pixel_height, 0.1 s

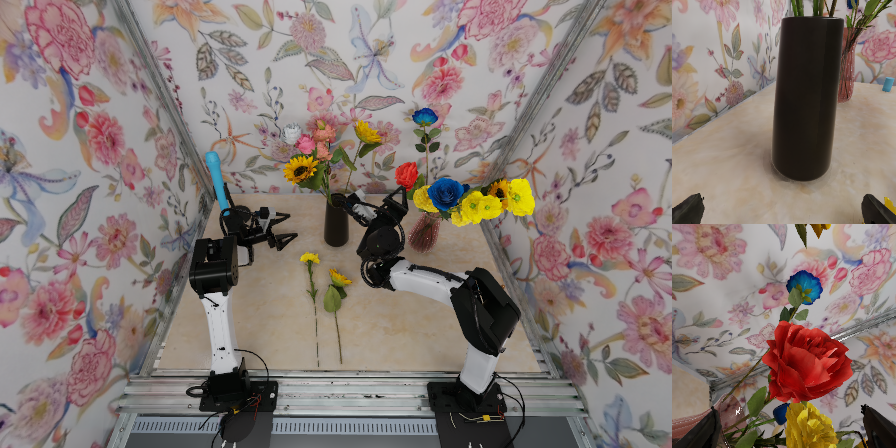R 167 557 550, 44 -17 88, 23 -93 -30, 93. L -154 769 621, 93 0 36, 36 -2 -93, 93. Camera 881, 1 77 63, 100 -1 0

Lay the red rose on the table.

R396197331504501504501 L290226112500500500501
